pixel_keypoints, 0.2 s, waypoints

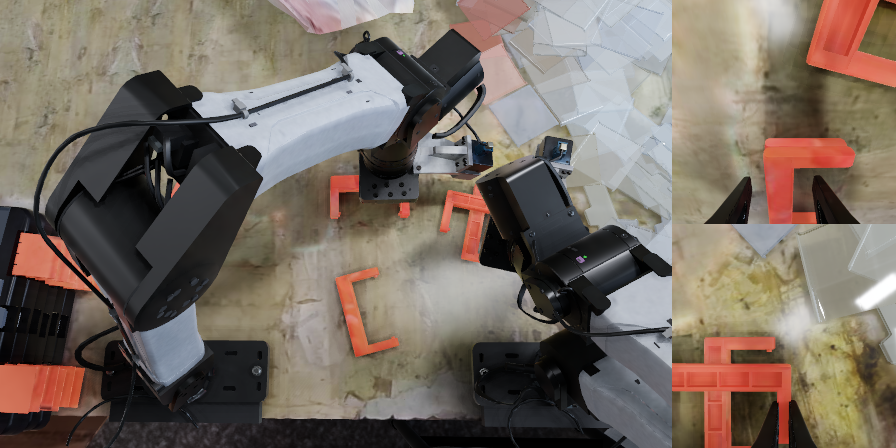R 225 9 689, 16 -17 97, 97 22 -12, 9. L 63 -55 716, 5 24 97, 0 97 -24, 45. Camera 708, -6 -25 -97

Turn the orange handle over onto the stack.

R701533449672499457690504459 L542360417553457430548373431
